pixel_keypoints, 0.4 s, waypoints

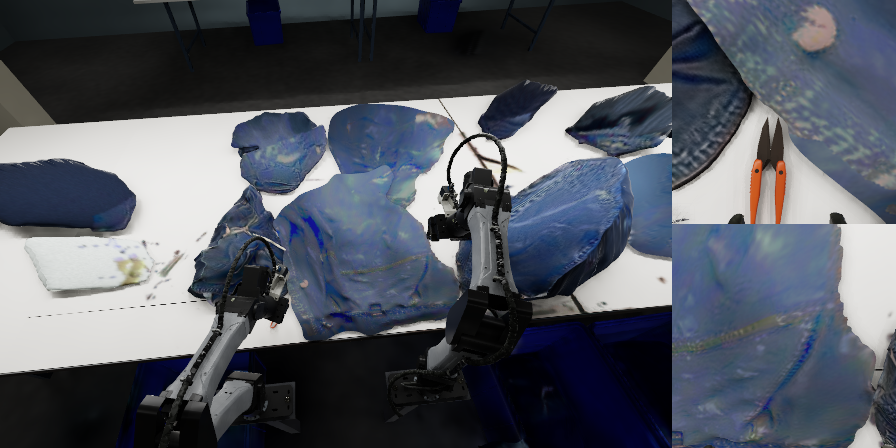R 295 31 806, -7 31 95, 100 -3 9, 72. L -163 237 848, 21 22 95, 93 25 -27, 38. Camera 882, -2 -62 -78

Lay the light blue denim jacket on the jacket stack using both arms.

R628483678595506646615507651 L431622475458629475439633467
